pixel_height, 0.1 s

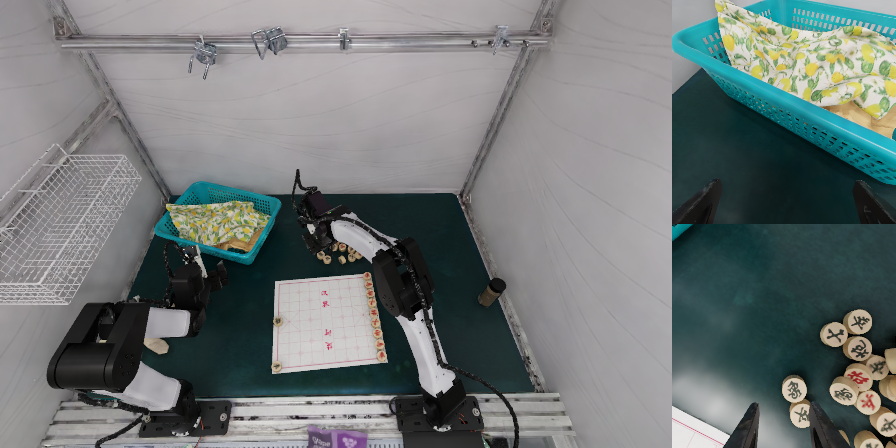R -62 799 587, -24 90 36, 84 1 55, 35. L -391 793 496, -23 42 88, 97 -1 26, 93. Camera 872, 0 77 64, 100 0 0

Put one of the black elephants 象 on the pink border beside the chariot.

R319244067500503499499 L205268079
